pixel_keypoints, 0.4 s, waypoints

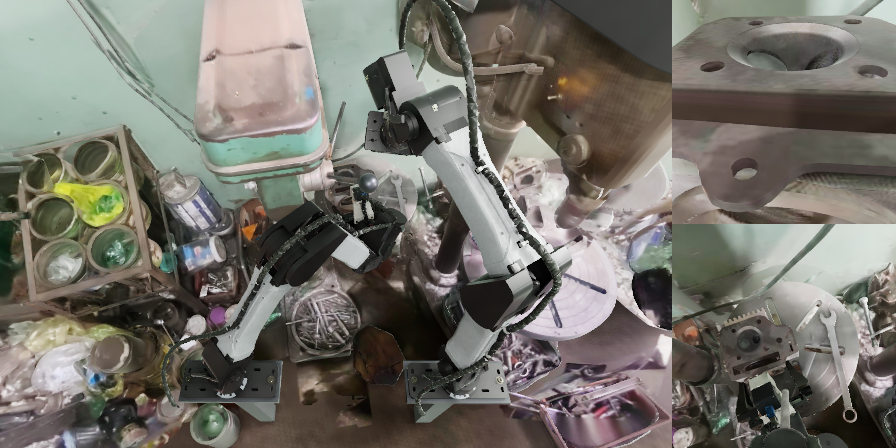R 100 -163 728, -1 -14 99, 99 11 3, 19. L 40 -50 1029, -34 -63 69, 94 -28 21, 88. Camera 817, -3 -56 -83

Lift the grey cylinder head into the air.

R563362500547371500557373500 L534511499527462494504472503
